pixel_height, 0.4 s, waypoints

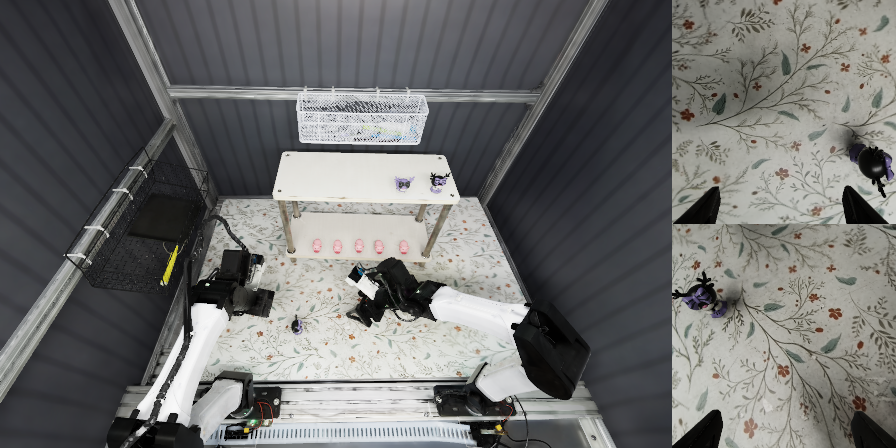R 67 794 351, -68 71 18, 45 21 87, 82. L -212 745 338, 7 93 37, 98 0 -20, 77. Camera 885, 1 77 64, 100 -1 0

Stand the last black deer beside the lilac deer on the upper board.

R333311086517478521501 L257297143505500499501
